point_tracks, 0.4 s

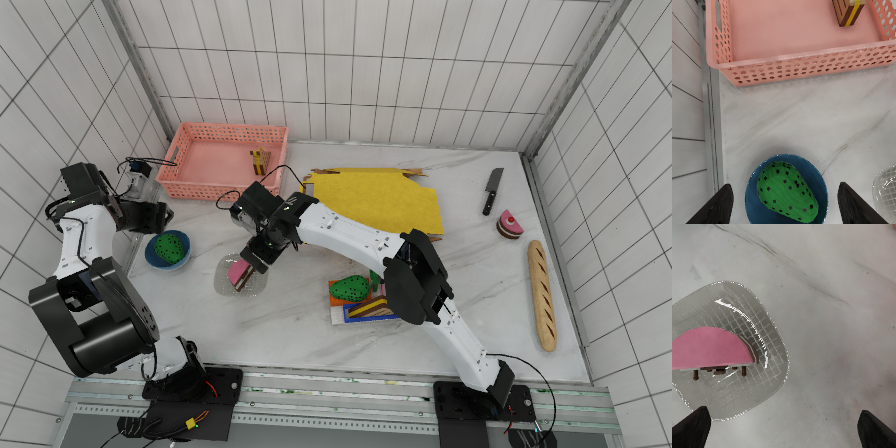R -166 57 882, -37 30 88, 53 -71 46, 91. L -414 -26 855, 12 -9 99, 98 17 -10, 74. Camera 856, 1 -56 -83
0: (277.8, 234.0, 0.776)
1: (251.3, 265.6, 0.856)
2: (280.2, 230.9, 0.908)
10: (120.4, 216.5, 0.736)
11: (175.5, 216.3, 0.850)
12: (137.5, 209.6, 0.859)

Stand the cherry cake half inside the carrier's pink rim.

0: (296.1, 214.5, 0.757)
1: (269.4, 248.4, 0.841)
2: (298.7, 215.1, 0.889)
10: (120.5, 216.4, 0.736)
11: (175.5, 216.3, 0.850)
12: (137.4, 209.6, 0.859)
